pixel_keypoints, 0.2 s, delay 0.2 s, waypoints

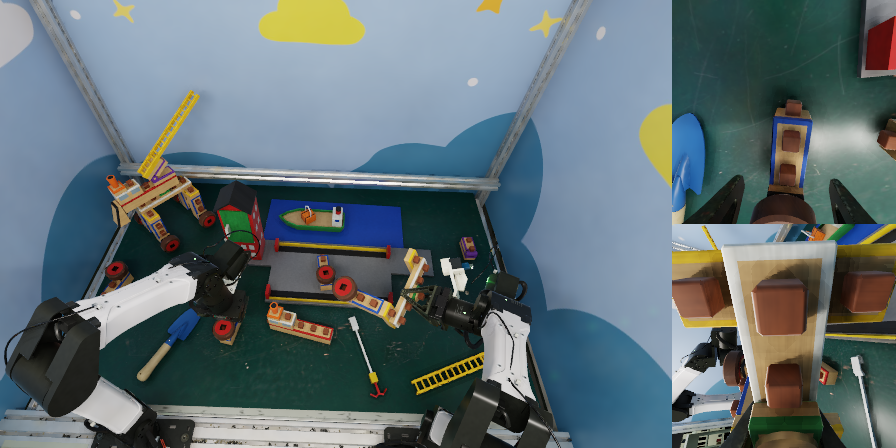R 157 159 783, -84 -21 50, 35 49 80, 31. L -261 218 886, -2 51 86, 99 12 -6, 61. Camera 901, 3 -62 -78

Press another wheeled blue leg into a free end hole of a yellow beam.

R628637500571607516573612484 L382605509409631510380625509
